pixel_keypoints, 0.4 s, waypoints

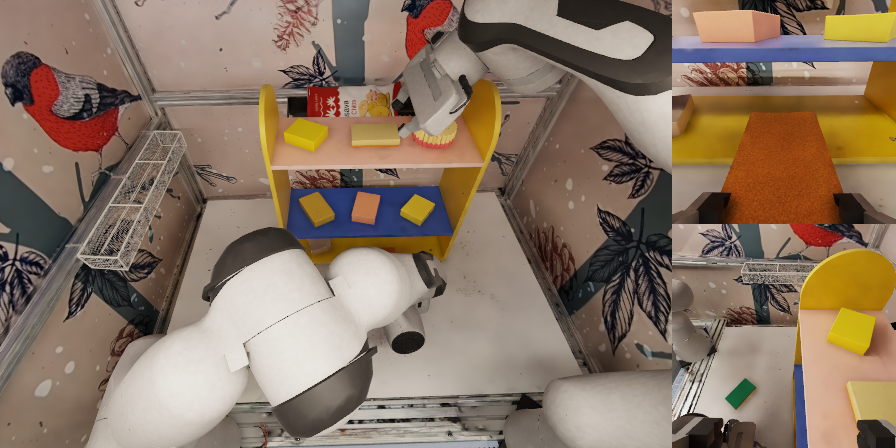R 124 -204 623, -63 51 59, -2 -77 64, 76. L 146 149 935, -1 -34 94, 100 -1 0, 55. Camera 894, -1 -64 -77

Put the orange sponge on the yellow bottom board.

R617266500568364497561319503 L569563606582542585561535597
